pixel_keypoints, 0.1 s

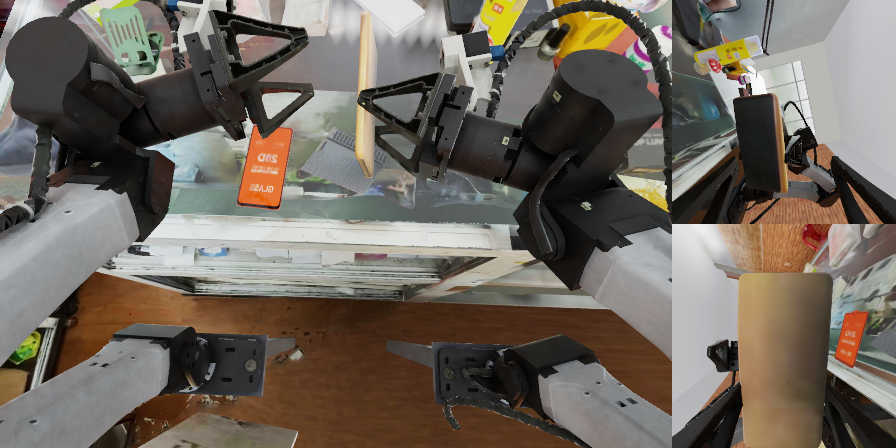R 42 -113 373, -91 -33 26, 21 17 96, 78. L -36 -151 340, 95 -30 4, 2 -8 -100, 93. Camera 556, 0 -30 -95

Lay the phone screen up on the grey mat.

R654379450537285396535340395 L350323497459212484472304489
